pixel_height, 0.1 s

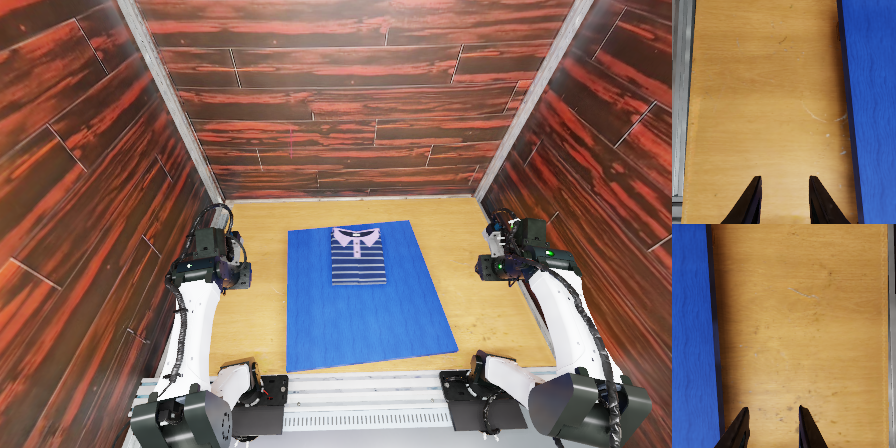R 409 662 406, -1 87 49, 100 0 2, 33. L -273 665 387, -2 88 48, 100 0 3, 33. Camera 867, -1 75 66, 100 1 0

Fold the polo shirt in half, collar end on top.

done
